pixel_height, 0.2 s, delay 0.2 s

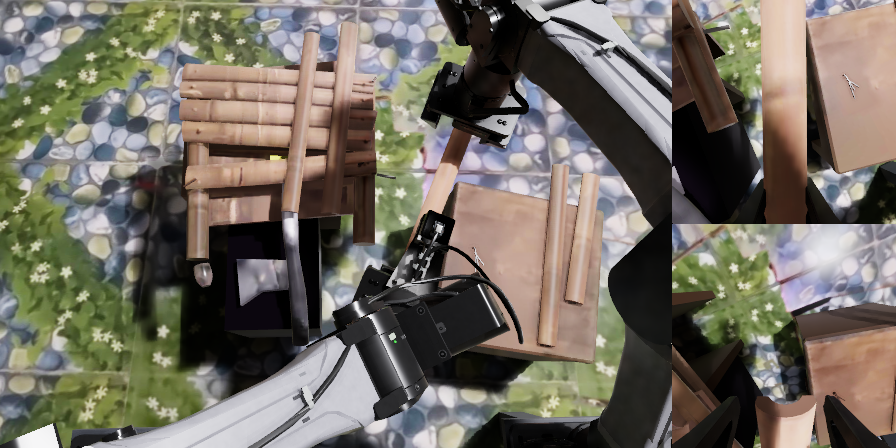R 179 585 306, 5 100 8, 92 -2 -39, 64. L 91 597 92, 18 87 47, 92 1 -39, 25. Camera 943, 1 96 28, 100 -1 0

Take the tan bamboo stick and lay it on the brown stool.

R462127358500500500436 L402285346500500500475
